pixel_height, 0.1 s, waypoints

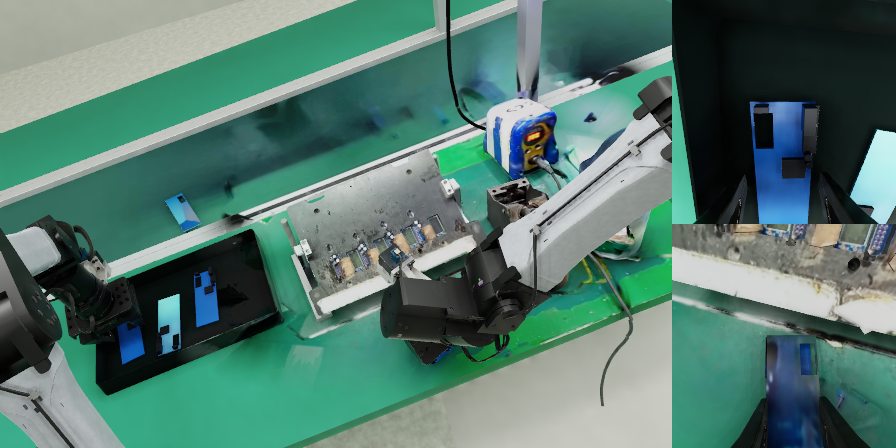R -40 683 429, -40 76 51, 80 2 60, 38. L -525 692 490, -5 99 12, 92 0 39, 53. Camera 710, -17 72 68, 97 23 0

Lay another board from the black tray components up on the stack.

R415323023501499500489 L127331014500501500499
